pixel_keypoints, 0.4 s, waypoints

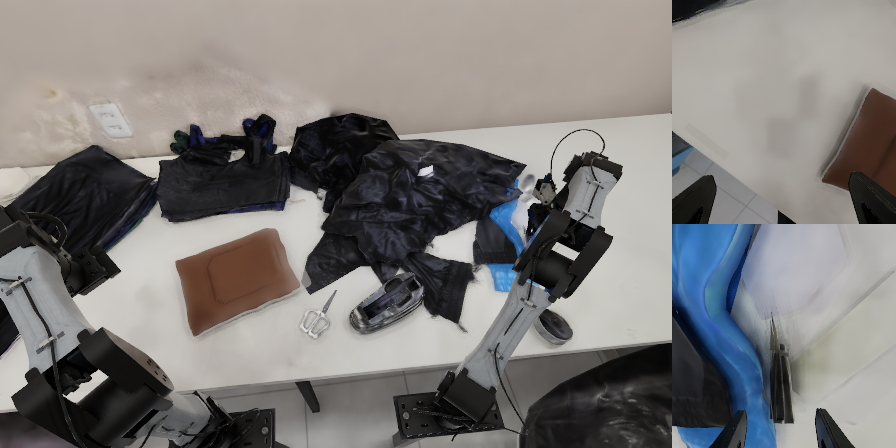R 517 25 909, 2 52 85, 100 4 -5, 47. L -477 125 690, -21 36 91, 69 -60 39, 89. Camera 837, -3 -57 -82

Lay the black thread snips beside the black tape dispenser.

R718494534683531529706531531 L223575500282567501224626498
